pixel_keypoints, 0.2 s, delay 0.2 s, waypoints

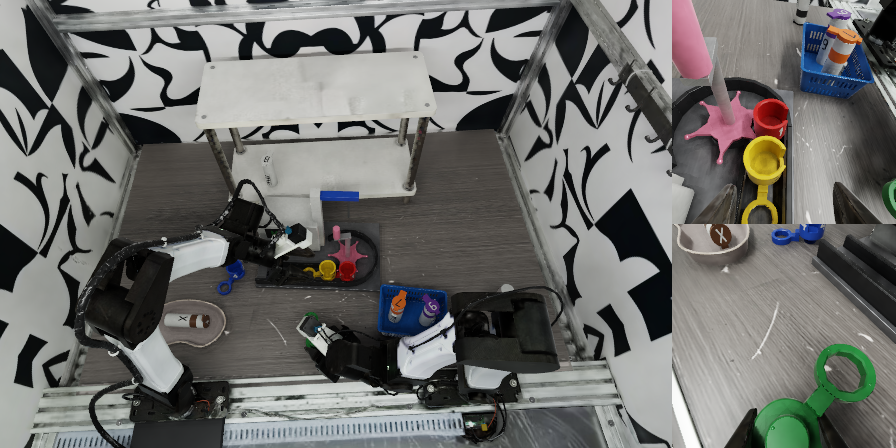R -47 262 890, -66 -6 75, 55 -72 42, 40. L -63 97 929, 88 30 37, 0 77 -63, 65. Camera 933, -2 -53 -85

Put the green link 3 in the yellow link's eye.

R520702453479685472482652441 L411552407464604382456584427
